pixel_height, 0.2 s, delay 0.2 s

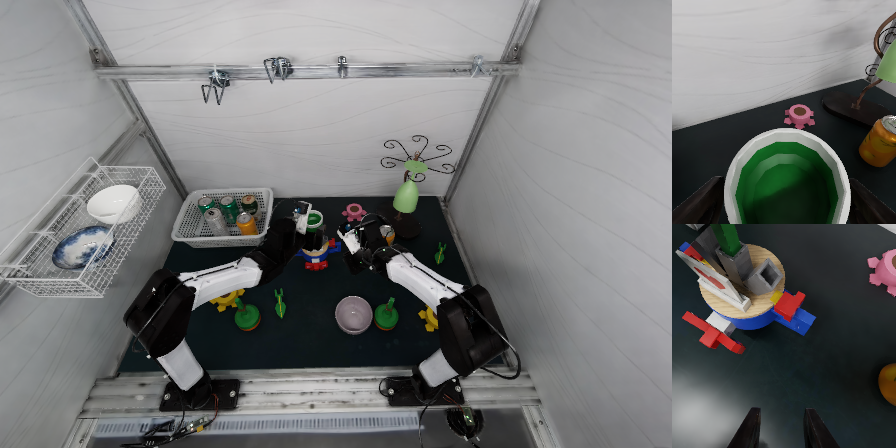R 45 748 494, -38 77 52, 80 0 59, 29. L -80 667 570, 39 28 88, 91 2 -41, 83. Camera 882, 0 76 65, 100 0 0

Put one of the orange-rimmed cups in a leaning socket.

R350258134500500500501 L303228239498496498501
